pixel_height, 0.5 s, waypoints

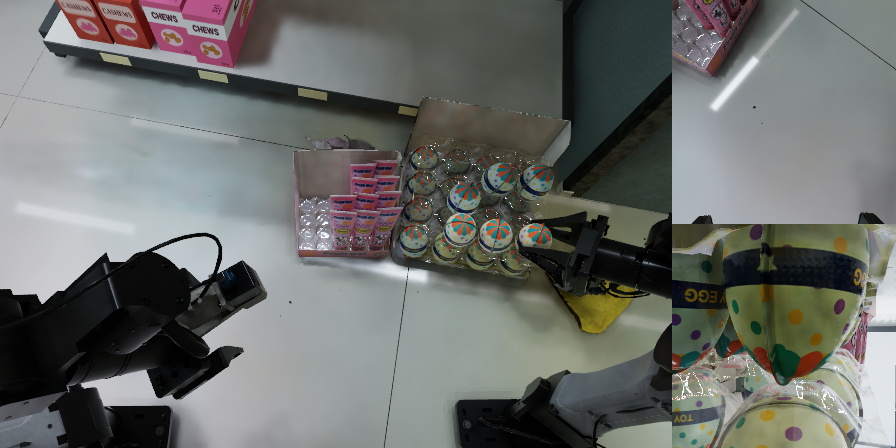R 319 664 262, -80 40 45, -49 0 -87, 47. L -111 547 104, 48 84 26, 48 0 -88, 66. Camera 785, 3 92 39, 100 -3 0

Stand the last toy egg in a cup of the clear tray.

R533239122501500499519 L221327238500500500499
